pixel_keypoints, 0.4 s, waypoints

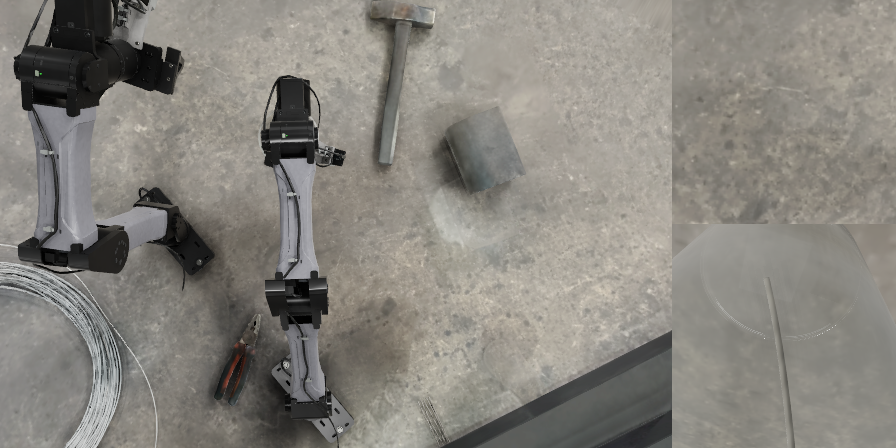R -111 -160 1040, -24 -12 96, -25 97 6, 12. L -297 -274 837, 15 -39 91, 94 33 -1, 92. Camera 1134, 0 -5 -100

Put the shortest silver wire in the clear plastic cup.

R425454387428392375426412389 L277259500
